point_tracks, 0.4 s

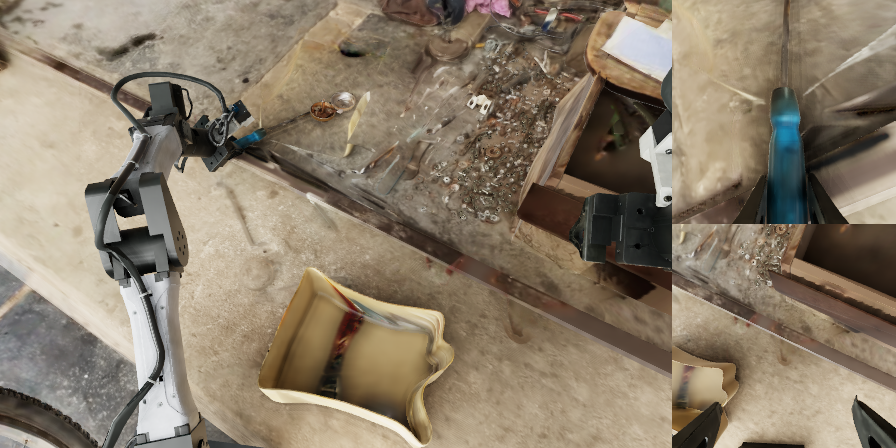R 309 15 465, 7 8 99, 99 9 -7, 92. L -220 -172 953, 47 -11 88, 55 81 -20, 27. Camera 729, -3 -53 -85
0: (712.5, 231.9, 0.346)
1: (569.6, 233.4, 0.469)
2: (678.0, 243.2, 0.461)
10: (194.5, 142.4, 0.848)
11: (241.2, 154.0, 0.948)
12: (230.5, 137.4, 0.957)

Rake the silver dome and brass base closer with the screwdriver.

0: (712.5, 231.8, 0.346)
1: (569.6, 233.4, 0.469)
2: (677.9, 243.2, 0.461)
10: (205.6, 142.0, 0.831)
11: (253.5, 153.2, 0.926)
12: (250.5, 145.2, 0.931)
